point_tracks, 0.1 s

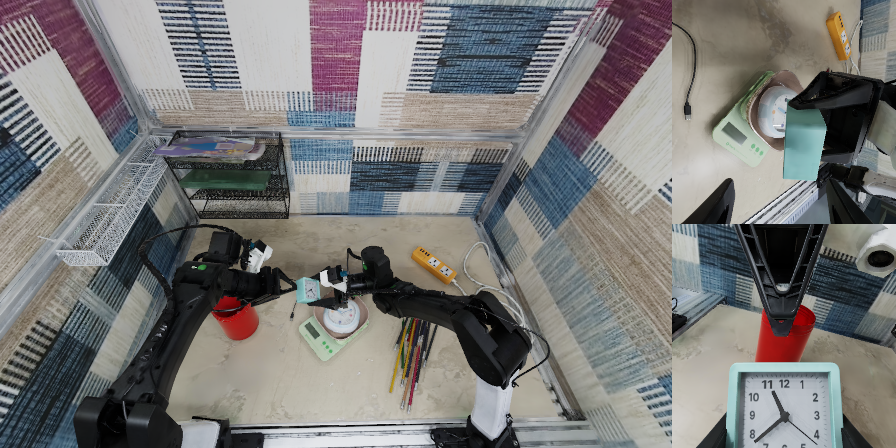R -64 177 769, -99 16 3, -13 -87 47, 59. L -130 164 723, 66 28 70, 74 -42 -53, 60. Camera 872, 2 -67 -74
0: (357.0, 284.6, 0.765)
1: (313.2, 306.6, 0.750)
2: (310.6, 277.1, 0.787)
10: (240.4, 284.1, 0.639)
11: (294.3, 285.5, 0.702)
12: (273.4, 295.3, 0.744)

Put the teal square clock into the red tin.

0: (357.4, 284.9, 0.764)
1: (313.5, 305.9, 0.750)
2: (310.8, 278.8, 0.784)
10: (240.4, 284.6, 0.633)
11: (295.7, 284.9, 0.691)
12: (275.5, 294.5, 0.737)
